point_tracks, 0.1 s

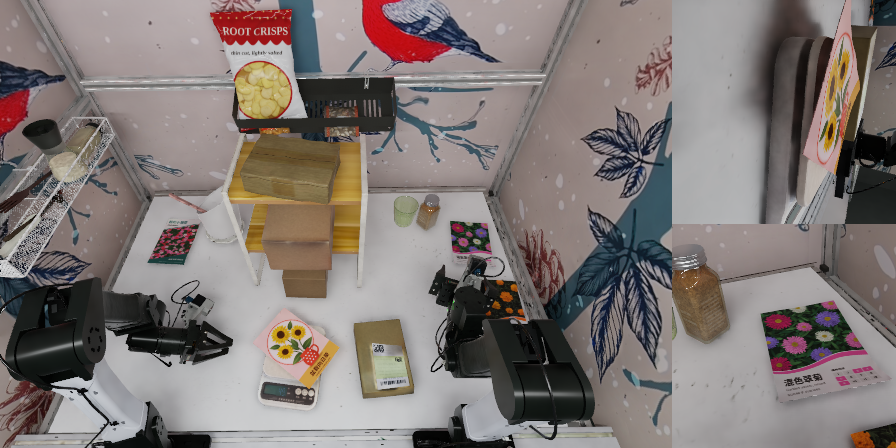R 306 122 884, 30 -57 77, 95 27 -17, 92. L -256 281 846, 91 21 37, 42 -60 -68, 44. Camera 876, -1 -65 -76
0: (461.3, 312.3, 0.792)
1: (439.9, 268.1, 0.893)
2: (486.7, 281.6, 0.874)
10: (169.1, 340.6, 0.802)
11: (227.9, 340.4, 0.824)
12: (222.0, 350.8, 0.868)

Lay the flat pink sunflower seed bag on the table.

10: (168.2, 340.8, 0.799)
11: (227.1, 338.9, 0.817)
12: (222.5, 350.4, 0.860)
